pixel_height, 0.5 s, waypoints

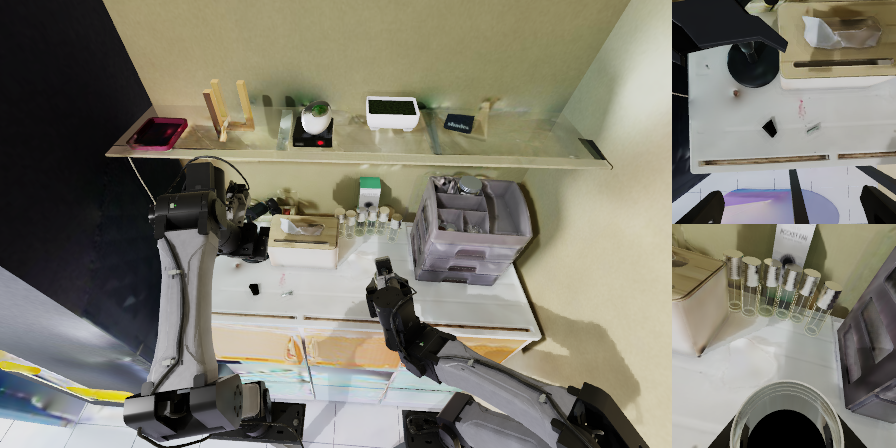R 127 654 383, -1 36 93, 97 -22 9, 50. L -197 520 384, 5 90 44, 100 -2 -7, 92. Camera 774, 0 75 66, 100 -1 0

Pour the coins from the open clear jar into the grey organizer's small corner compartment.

R362290066513475527489 L244247254
